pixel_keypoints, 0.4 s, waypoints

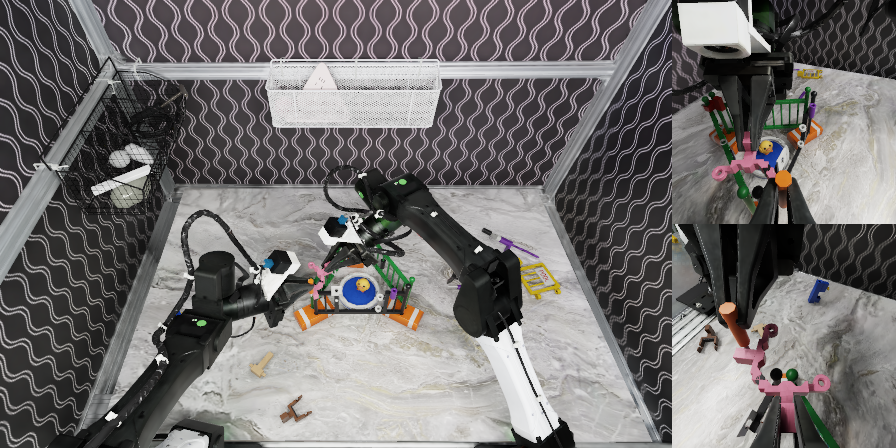R -15 86 836, -77 62 14, -46 -69 56, 10. L -58 120 775, 86 -15 49, 44 70 -56, 9. Camera 891, -1 -63 -78

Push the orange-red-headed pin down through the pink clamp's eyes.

R539515506495571511491560504 L408620498469601499465588492
